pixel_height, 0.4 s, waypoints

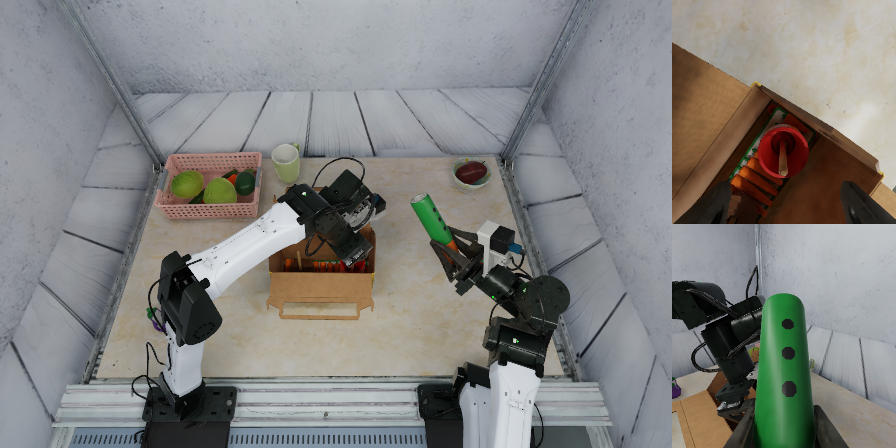R 180 585 356, -72 -11 68, 69 0 73, 34. L 26 751 443, 34 91 22, 57 -1 -82, 74. Camera 950, -1 83 55, 100 2 0

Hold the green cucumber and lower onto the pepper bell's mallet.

R436239364500497501466 L320224352489494452484
